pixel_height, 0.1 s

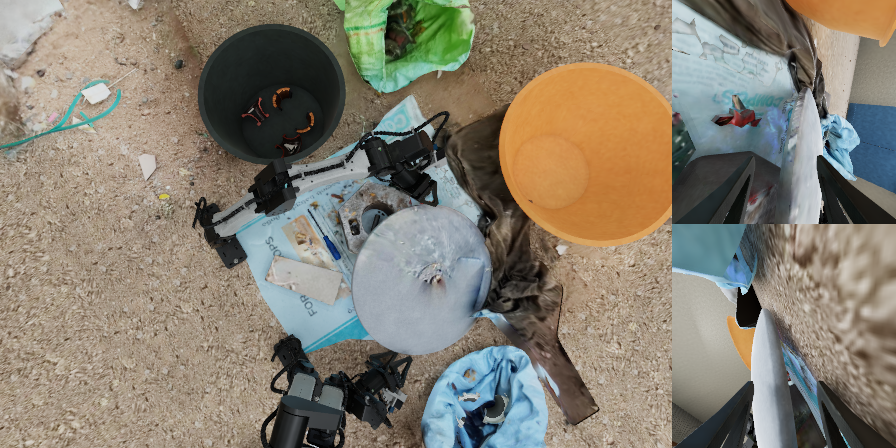R 184 1078 -252, 78 36 51, -45 89 7, 63. L 246 986 187, 65 61 -46, 40 -79 -48, 63. Camera 1121, 0 99 12, 100 0 0

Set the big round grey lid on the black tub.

R407354053498501492499 L431206136499503497499
